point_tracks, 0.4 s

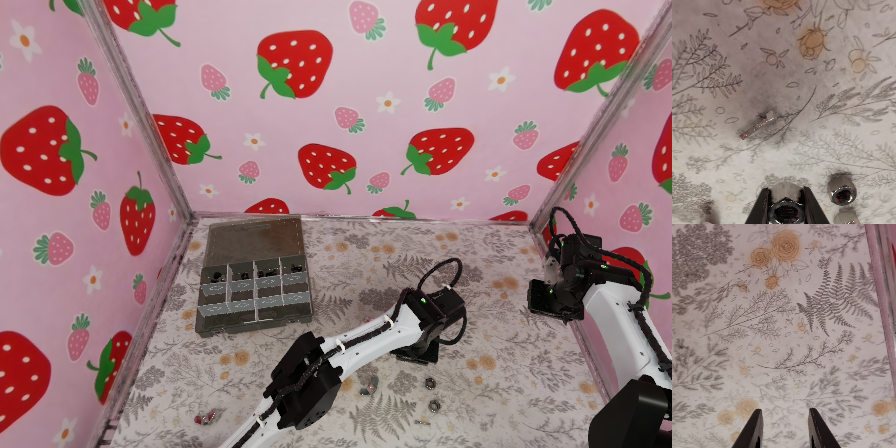R 461 188 809, 10 40 91, 96 20 -19, 31. L 177 311 842, 8 61 79, 97 15 -21, 23. Camera 890, 0 -67 -75
0: (565.2, 295.6, 0.699)
1: (527.1, 304.0, 0.814)
2: (551.3, 309.6, 0.804)
10: (416.1, 337.7, 0.747)
11: (420.4, 357.6, 0.838)
12: (401.9, 353.6, 0.847)

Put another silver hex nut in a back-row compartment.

10: (374.2, 309.9, 0.723)
11: (380.8, 327.5, 0.822)
12: (372.1, 326.3, 0.826)
